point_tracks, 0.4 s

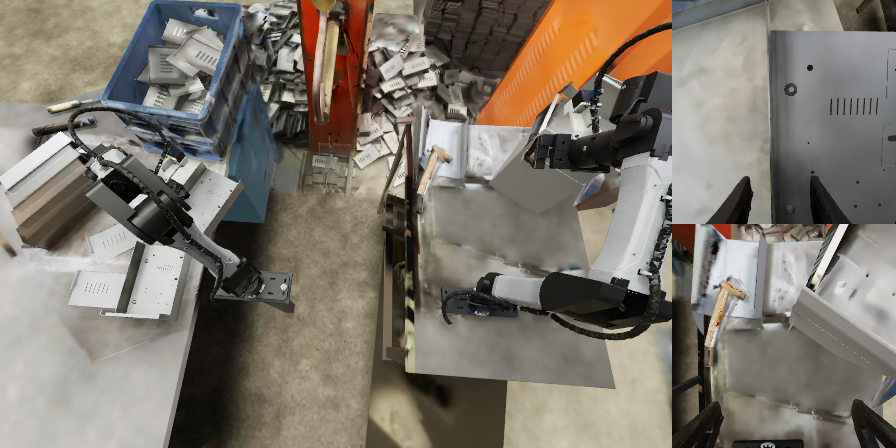R 459 -140 651, 3 -10 99, 100 7 -2, 93. L -457 -93 896, 19 7 98, 88 43 -20, 43. Camera 854, 0 -35 -94
0: (597.5, 150.1, 0.532)
1: (524.4, 156.3, 0.653)
2: (578.3, 159.8, 0.650)
10: (147.6, 184.2, 0.779)
11: (188.4, 196.7, 0.890)
12: (171.8, 188.0, 0.903)

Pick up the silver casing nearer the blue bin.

10: (150.2, 185.0, 0.792)
11: (188.8, 196.4, 0.905)
12: (173.5, 188.3, 0.915)
